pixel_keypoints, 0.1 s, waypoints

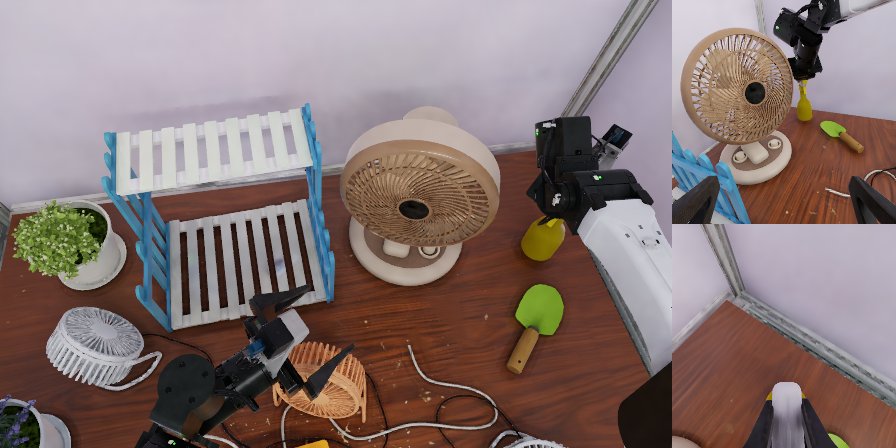R 386 -47 763, 52 -6 85, 70 60 -39, 18. L -16 125 606, 80 -50 33, 59 75 -30, 92. Camera 807, 1 -50 -86

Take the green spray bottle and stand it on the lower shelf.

R732473419727458430739468440 L408728499515700499462591500
